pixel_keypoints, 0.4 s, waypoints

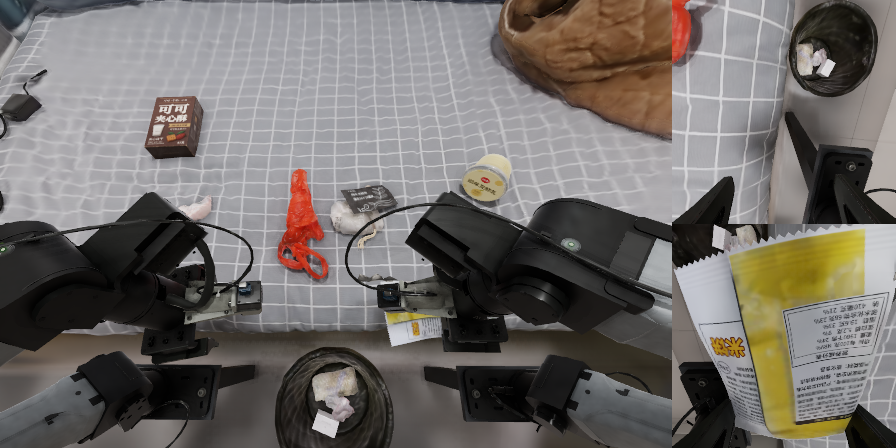R 168 125 431, 2 42 91, 1 -91 42, 76. L -186 142 433, 20 46 87, 14 86 -49, 72. Camera 1113, -1 -41 -91

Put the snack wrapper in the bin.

R648600500617673503607580497 L311589508370671503376584502
